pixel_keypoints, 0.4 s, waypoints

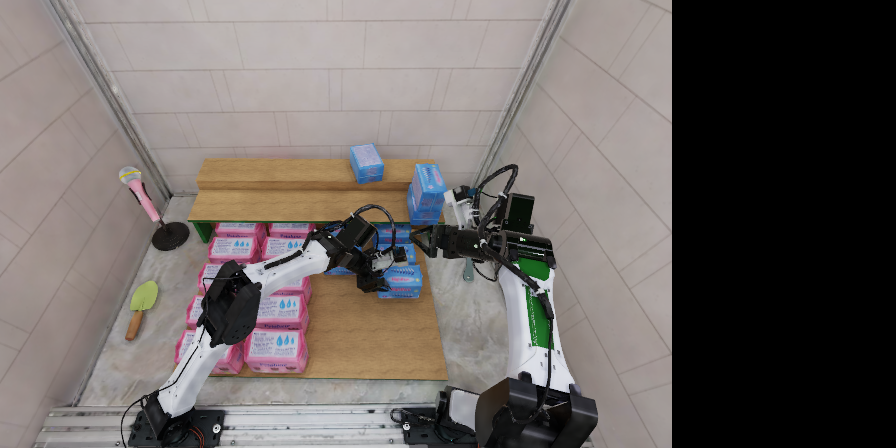R 206 27 714, -63 -12 77, -77 -1 -63, 92. L 139 153 874, 71 46 54, 2 -77 64, 57. Camera 860, -1 -64 -77

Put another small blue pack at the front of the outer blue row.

R642531501605518503574519497 L521560517549577501550593531
